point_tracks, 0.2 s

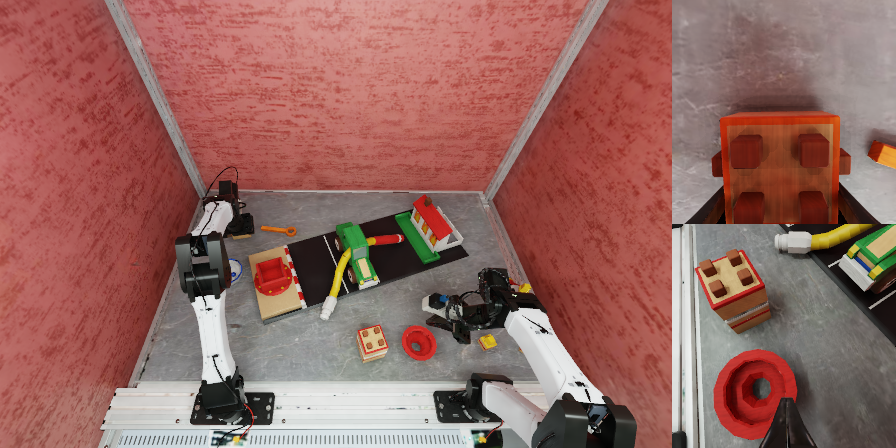R 248 257 789, -69 31 65, 22 -76 61, 0. L -338 29 1077, -8 34 94, 98 -15 14, 63. Camera 886, 1 -63 -78
0: (476.8, 317.4, 0.712)
1: (430.9, 326.3, 0.783)
2: (431.2, 319.0, 0.795)
10: (233.0, 220.5, 0.965)
11: (252.9, 230.4, 1.083)
12: (229.1, 233.9, 1.072)

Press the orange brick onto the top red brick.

0: (479.8, 315.3, 0.697)
1: (432.8, 324.8, 0.768)
2: (433.0, 317.4, 0.781)
10: (234.0, 216.7, 0.927)
11: (248.5, 228.1, 1.042)
12: (236.1, 229.9, 1.037)
